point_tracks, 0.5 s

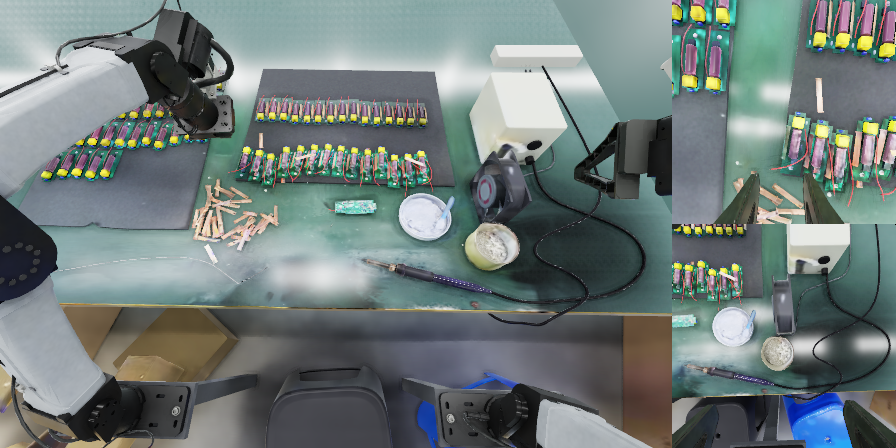R 321 -56 312, 2 -2 100, 100 3 -2, 92. L -238 -193 590, -2 0 100, 100 -6 2, 32. Camera 566, -1 -43 -90
0: (807.9, 145.0, 0.192)
1: (576.8, 171.7, 0.313)
2: (681.3, 174.4, 0.311)
10: (193.6, 107.1, 0.470)
11: (234.0, 130.4, 0.590)
12: (208.7, 131.6, 0.589)

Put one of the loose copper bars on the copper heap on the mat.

10: (227.6, 101.1, 0.525)
11: (255.6, 121.3, 0.646)
12: (235.9, 122.9, 0.644)
